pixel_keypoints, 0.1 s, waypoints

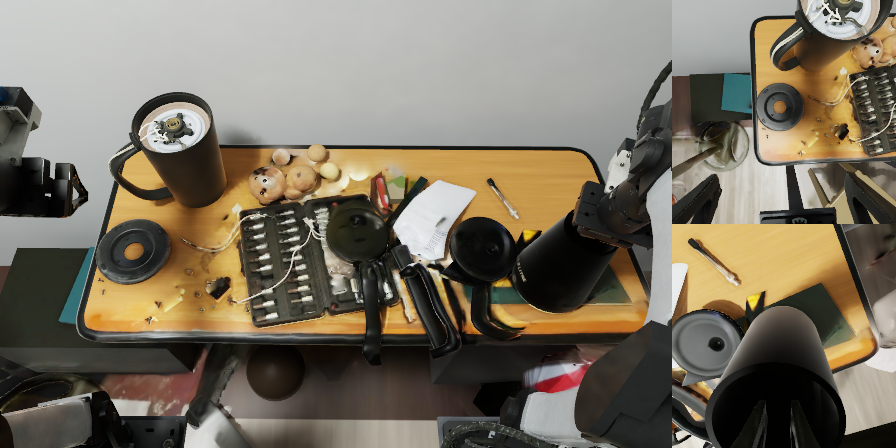R 376 12 727, 10 29 95, 92 33 -19, 19. L -371 -37 636, 3 6 100, 100 2 -3, 89. Camera 826, 0 -49 -87

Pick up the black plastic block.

R797448417735487429760500434 L218492607305507583244490592
